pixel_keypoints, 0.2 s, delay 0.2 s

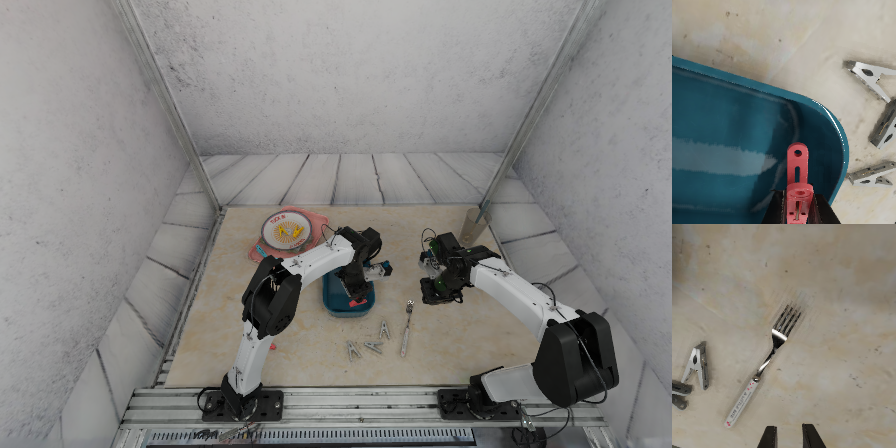R 268 219 821, -17 58 80, 97 -4 24, 16. L 67 222 856, 16 76 63, 35 56 -75, 11. Camera 879, -1 -67 -74

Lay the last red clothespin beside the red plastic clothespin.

R611587500587613501596611499 L514563473522605483519596475
